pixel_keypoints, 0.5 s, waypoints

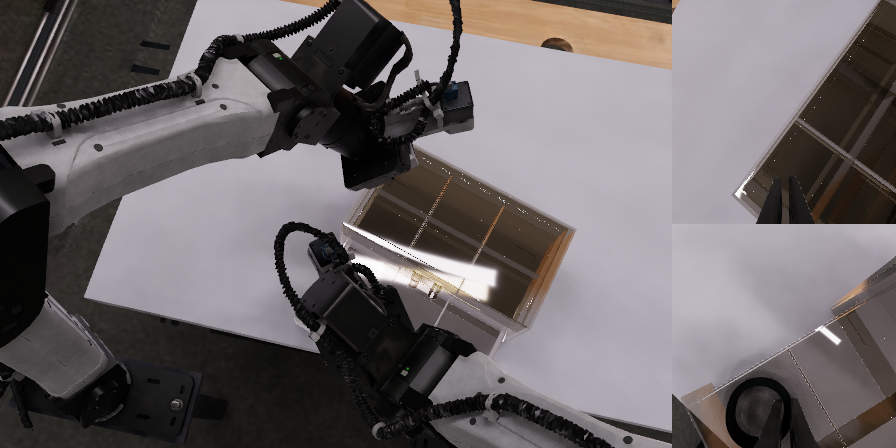R 10 106 694, -24 -13 96, 88 -44 16, 7. L 82 -75 653, 60 20 77, 11 94 -33, 6. Camera 709, 0 -34 -94

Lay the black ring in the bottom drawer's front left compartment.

R539680499494642497524618501 L507359507567430507562396510
